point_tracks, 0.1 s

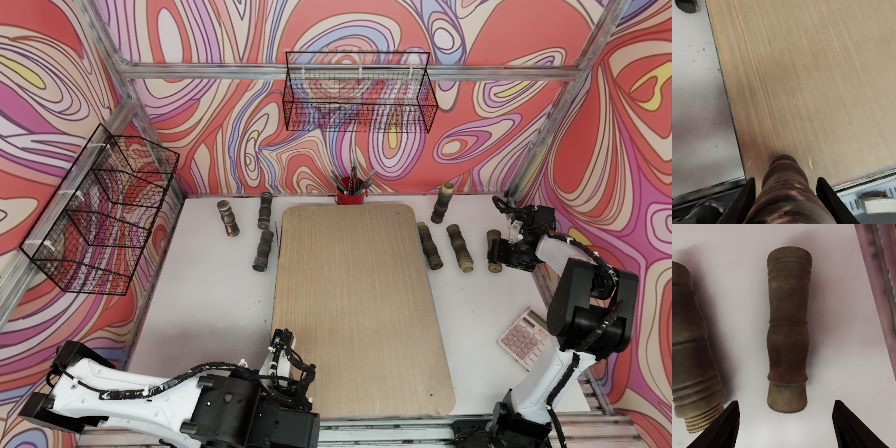R 471 98 993, 1 23 97, 97 23 -7, 67. L -96 298 654, 15 9 98, 97 17 -17, 41. Camera 894, 1 -63 -78
0: (523.0, 252.3, 0.876)
1: (486.4, 255.0, 0.996)
2: (517.0, 262.3, 0.990)
10: (261.1, 411.2, 0.536)
11: (300.0, 387.4, 0.649)
12: (269.2, 379.5, 0.659)

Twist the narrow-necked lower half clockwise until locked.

0: (523.0, 252.4, 0.876)
1: (486.5, 255.0, 0.996)
2: (516.8, 262.3, 0.990)
10: (255.0, 409.0, 0.545)
11: (297.4, 389.7, 0.654)
12: (270.9, 376.9, 0.668)
